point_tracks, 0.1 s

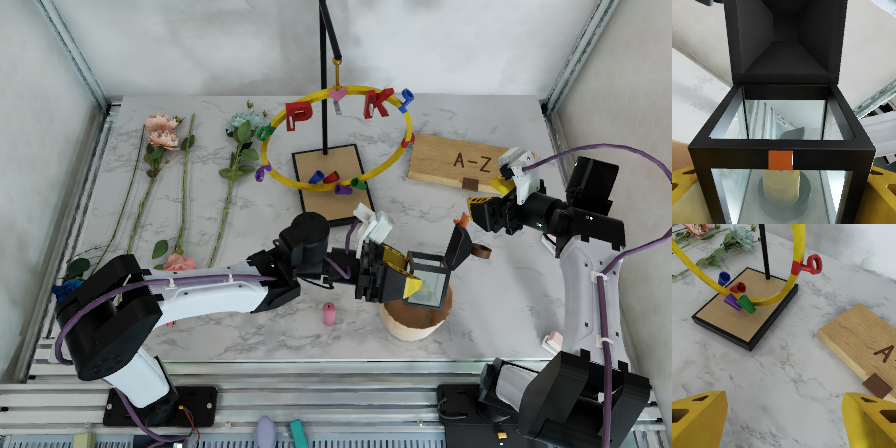R 263 -55 859, -59 -33 74, 75 -55 35, 58. L 122 83 779, 99 13 1, -3 28 -96, 61. Camera 950, 1 -50 -87
0: (545.8, 214.2, 0.771)
1: (470.0, 205.1, 0.846)
2: (498.3, 181.7, 0.873)
10: (337.7, 265.5, 0.778)
11: (414.9, 285.4, 0.740)
12: (408.6, 266.3, 0.818)

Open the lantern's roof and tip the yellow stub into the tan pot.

0: (545.8, 214.1, 0.770)
1: (469.9, 205.1, 0.845)
2: (498.4, 181.6, 0.873)
10: (337.3, 267.0, 0.777)
11: (412.8, 281.4, 0.762)
12: (408.6, 275.4, 0.802)
